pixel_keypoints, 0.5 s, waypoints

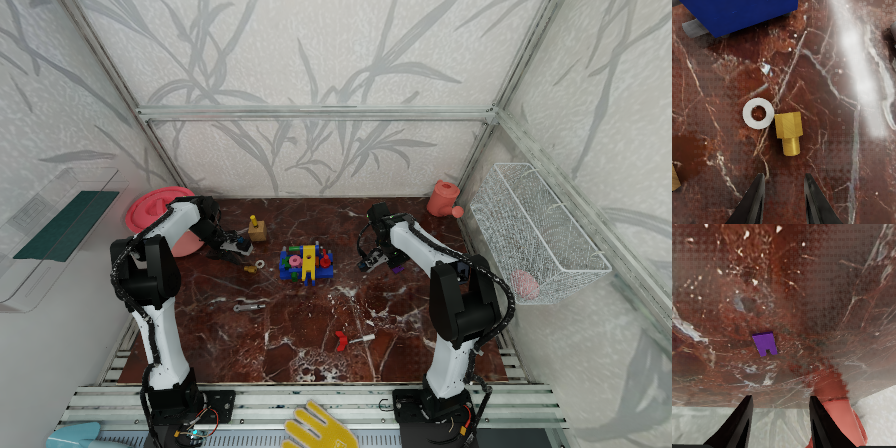R 193 108 837, 30 39 87, -41 -77 48, 42. L -328 117 858, 42 66 62, -28 75 -60, 26. Camera 797, 0 -64 -77

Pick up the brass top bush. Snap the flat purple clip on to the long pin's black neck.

R555540521563570514554553512 L378518500399562496408541503
